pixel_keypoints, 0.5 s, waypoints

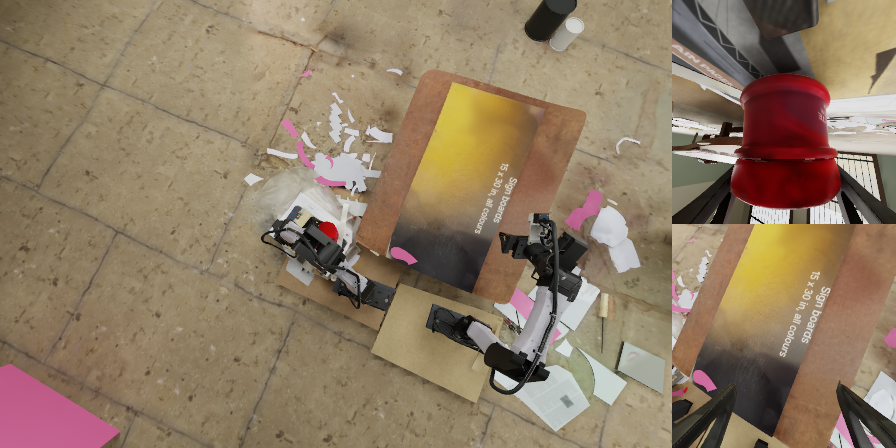R 574 36 1009, -2 -46 89, 100 1 3, 92. L -42 31 1307, 63 -15 77, -51 -82 26, 80. Camera 1239, 0 -20 -98

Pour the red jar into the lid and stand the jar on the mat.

R687540549646515533677502542 L473496436490475438498505448
